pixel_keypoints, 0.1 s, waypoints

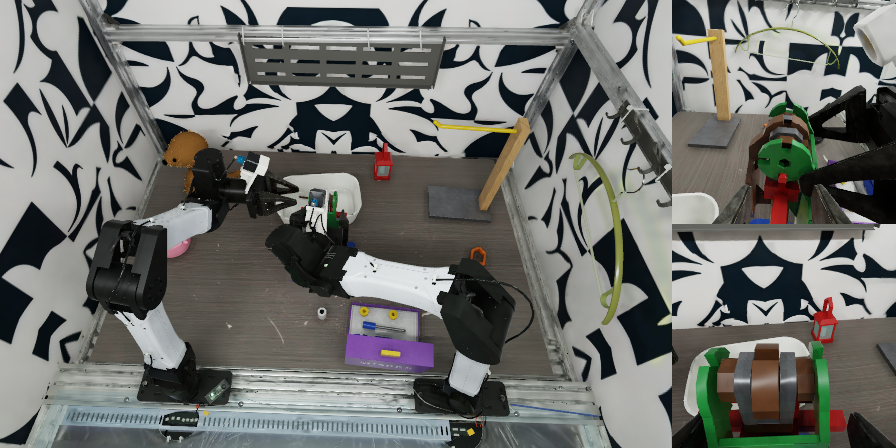R -25 -25 841, 16 -64 75, 99 13 -10, 78. L -98 -64 848, 100 8 -4, -9 81 -58, 37. Camera 925, 0 -57 -82

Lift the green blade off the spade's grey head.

R478542506464482506510489508 L404451501454474498458441503
